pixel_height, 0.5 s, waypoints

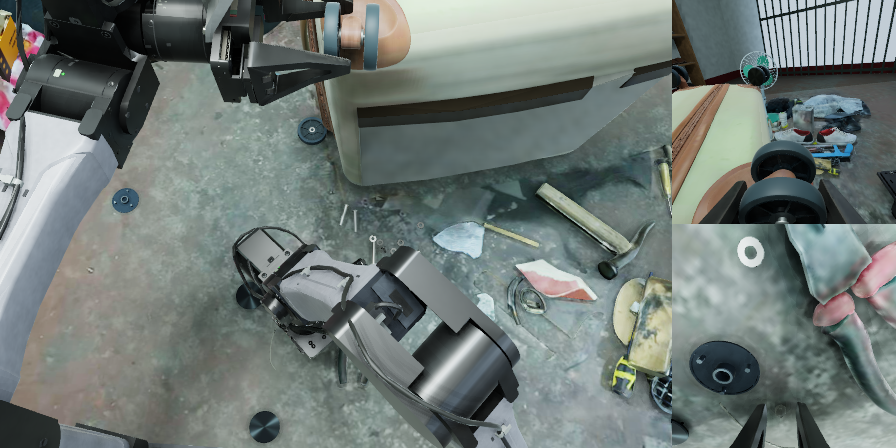R -44 893 158, -2 100 -4, 66 -2 -75, 24. L -1 389 301, 100 2 -5, -5 11 -99, 52. Camera 913, 0 94 34, 100 0 0

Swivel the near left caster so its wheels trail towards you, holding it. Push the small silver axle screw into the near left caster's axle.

R307329016500499500501 L333033525500500500493
